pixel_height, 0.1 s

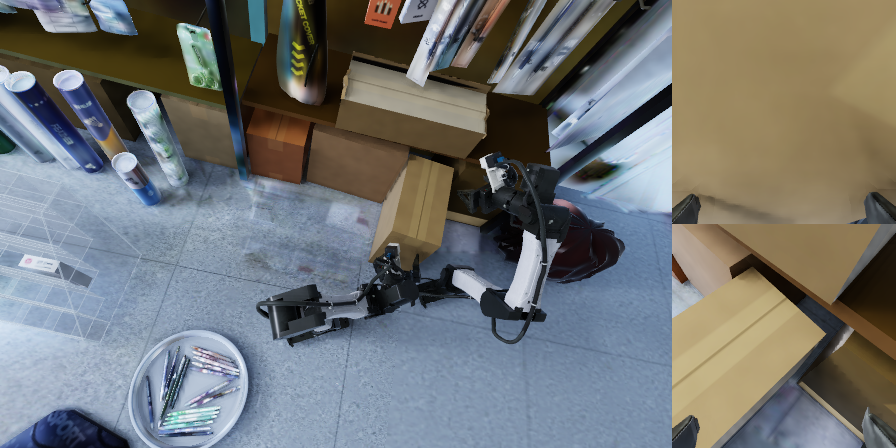R 499 790 483, -31 66 68, 87 -8 48, 91. L 354 1013 347, 41 27 87, 84 -50 -23, 92. Camera 1186, 13 91 40, 99 -15 0

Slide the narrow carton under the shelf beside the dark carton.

R474186396500500500501 L407245178504496504500
